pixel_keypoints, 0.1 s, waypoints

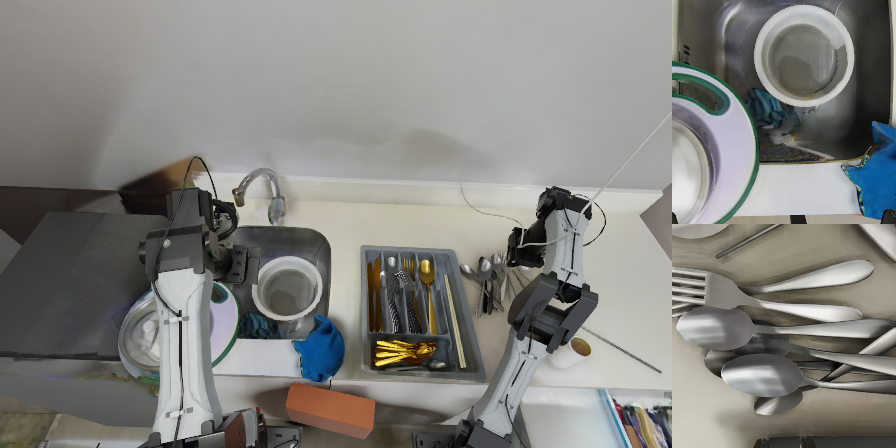R 476 103 902, -7 56 83, -21 80 -56, 16. L -211 88 669, 0 23 97, 100 4 -1, 92. Camera 877, 3 -63 -78

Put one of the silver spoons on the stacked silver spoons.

R717527491693555490690566497 L375554500424567500369563500
